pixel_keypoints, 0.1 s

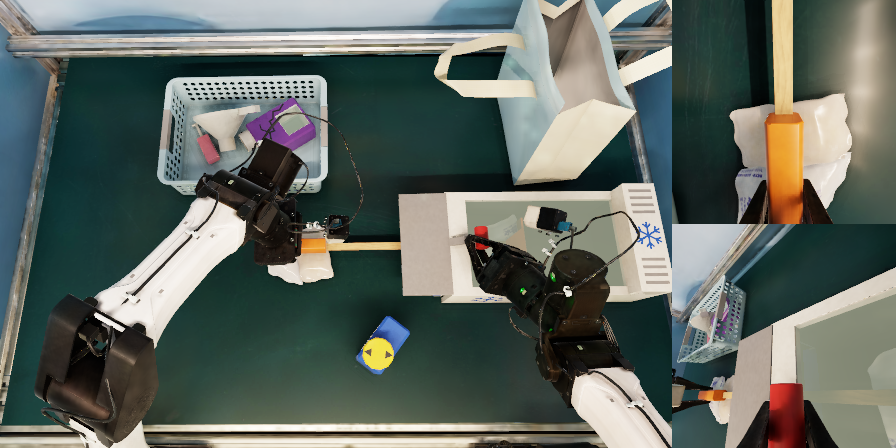R 226 32 768, -44 -56 70, 75 19 63, 20. L -71 35 827, 28 29 92, 1 95 -30, 22. Camera 853, -1 -29 -96

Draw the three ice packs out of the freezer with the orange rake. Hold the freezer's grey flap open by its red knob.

R700602497643522503650526487 L399505488432543494432525486
